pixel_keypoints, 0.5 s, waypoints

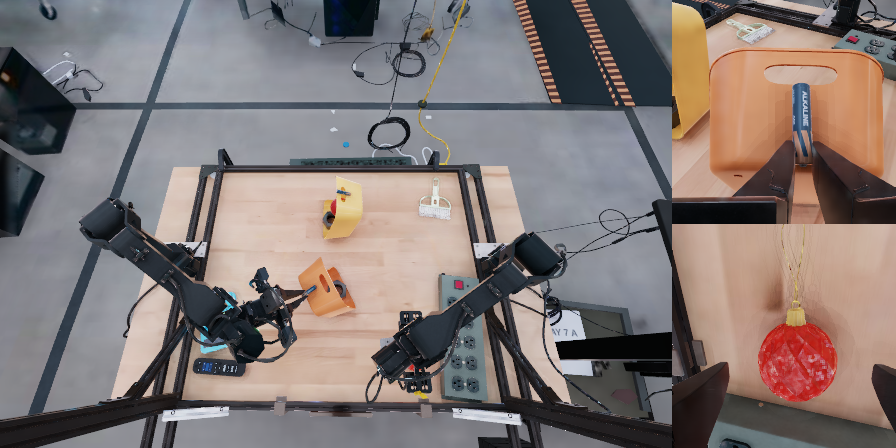R 196 339 781, 13 56 82, 2 -83 56, 80. L -82 173 733, 79 -20 57, 47 80 -37, 9. Camera 924, -1 -41 -91

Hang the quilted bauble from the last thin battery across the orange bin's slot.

R581686551580730549576675541 L419635500468612502465601498
